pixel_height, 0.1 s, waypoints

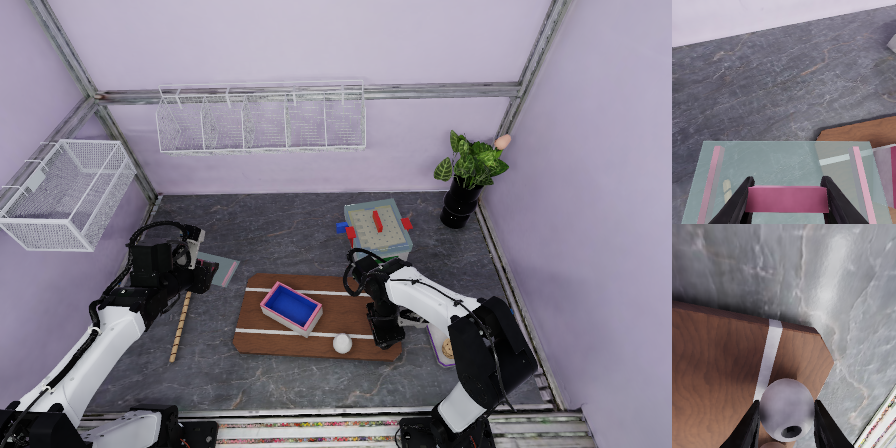R 110 834 321, 3 99 -14, 20 -14 -97, 37. L -325 713 461, 19 64 75, 97 1 -26, 46. Camera 881, -1 77 64, 100 1 0

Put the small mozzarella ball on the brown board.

R382340042496502501463 L206265169500501501455
